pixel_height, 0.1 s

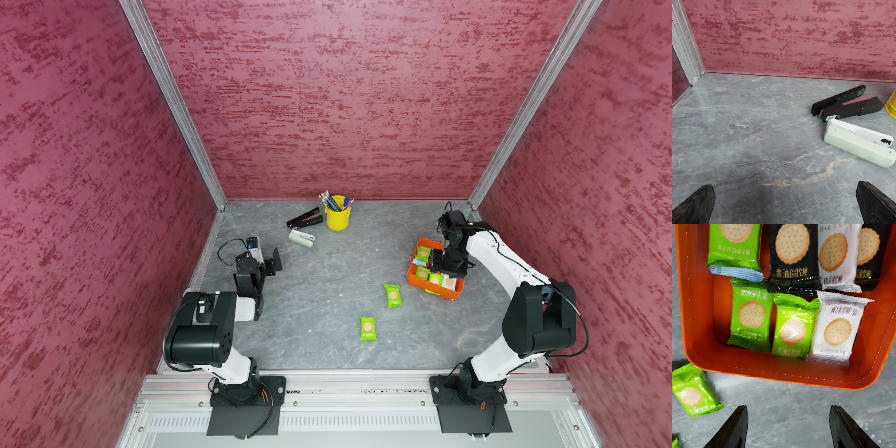R 351 772 444, 4 99 11, 96 -1 -26, 52. L -244 778 526, -6 28 96, 100 -5 7, 92. Camera 893, 1 77 64, 100 -1 0

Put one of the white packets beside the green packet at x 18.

R452269122504506500501 L263252115
